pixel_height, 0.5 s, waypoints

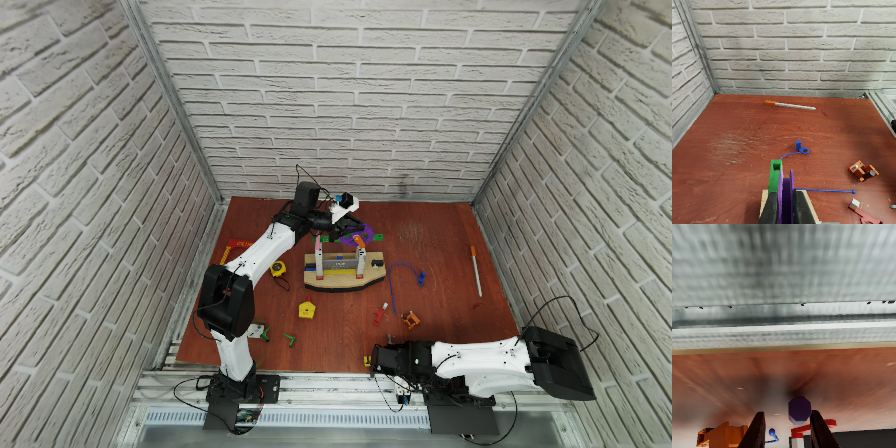R 195 891 206, -2 91 42, -100 -2 -1, 29. L 80 631 490, 96 26 5, 5 1 -100, 10. Camera 915, 1 79 62, 100 -2 0

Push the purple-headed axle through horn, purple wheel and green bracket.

R392351016499499503501 L360226284500500500490
